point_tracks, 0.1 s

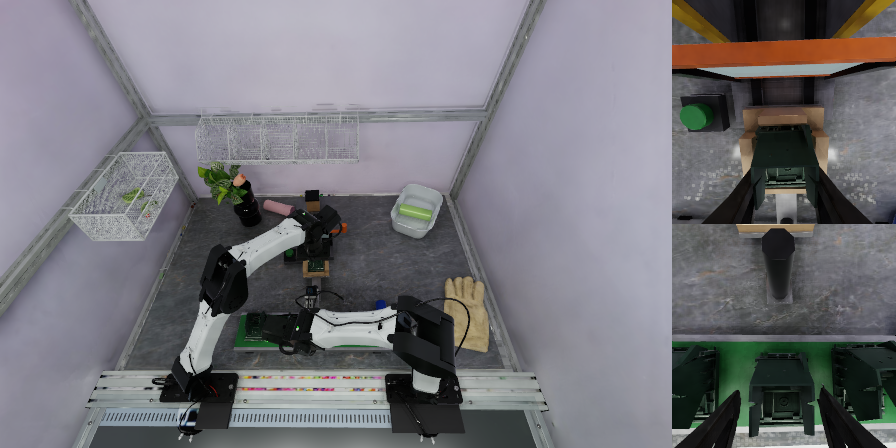R -64 293 801, 2 17 99, 100 -2 -2, 64. L -70 111 945, 0 43 90, 100 -1 1, 46. Camera 884, -2 -63 -77
0: (309.2, 334.1, 0.683)
1: (299.6, 324.9, 0.802)
2: (328.3, 324.6, 0.801)
10: (312.9, 243.7, 0.836)
11: (325.2, 256.3, 0.945)
12: (305.9, 256.5, 0.945)

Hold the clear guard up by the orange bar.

0: (309.5, 328.5, 0.652)
1: (299.1, 319.9, 0.770)
2: (329.2, 319.2, 0.769)
10: (313.0, 244.0, 0.837)
11: (327.3, 256.6, 0.945)
12: (304.0, 256.8, 0.945)
